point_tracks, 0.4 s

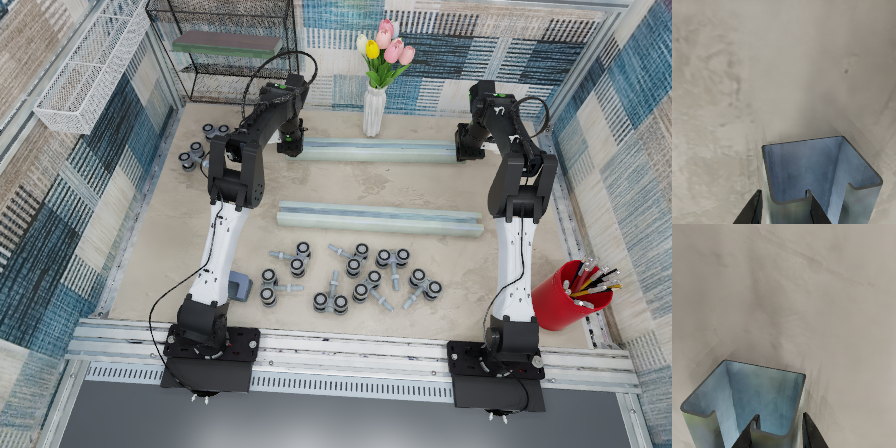R 357 -198 1108, -2 28 96, -2 96 -28, 24. L -122 -209 1102, -1 31 95, 2 -95 31, 24. Camera 877, 2 -51 -86
0: (476.0, 133.7, 0.993)
1: (459.9, 147.9, 1.115)
2: (461.0, 161.8, 1.102)
10: (288.9, 127.8, 0.987)
11: (293.7, 143.9, 1.108)
12: (292.9, 157.7, 1.095)

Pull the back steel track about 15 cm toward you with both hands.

0: (476.0, 133.7, 0.993)
1: (459.9, 148.7, 1.114)
2: (460.9, 160.9, 1.103)
10: (288.9, 128.9, 0.989)
11: (293.6, 146.2, 1.109)
12: (292.9, 157.7, 1.097)
